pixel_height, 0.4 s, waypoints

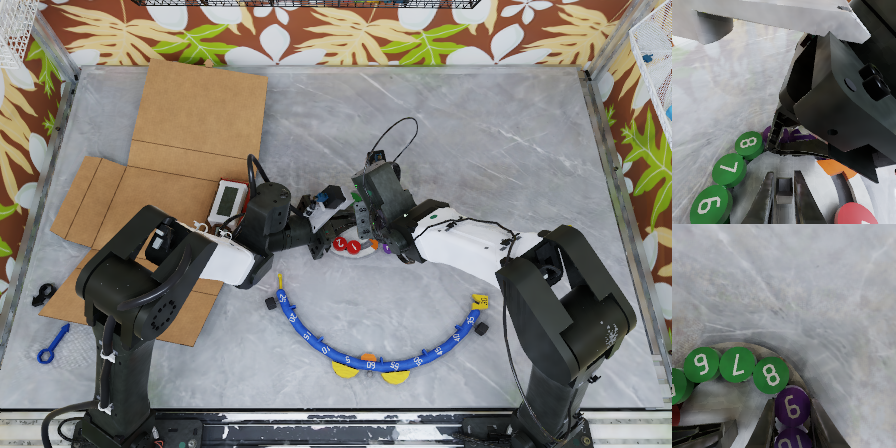R 80 826 402, -10 83 56, 98 -1 19, 25. L 31 817 379, 87 34 36, 39 0 -92, 11. Camera 854, 0 91 41, 100 0 0

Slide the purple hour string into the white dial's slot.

R376205028507479503475 L360216038500502499489
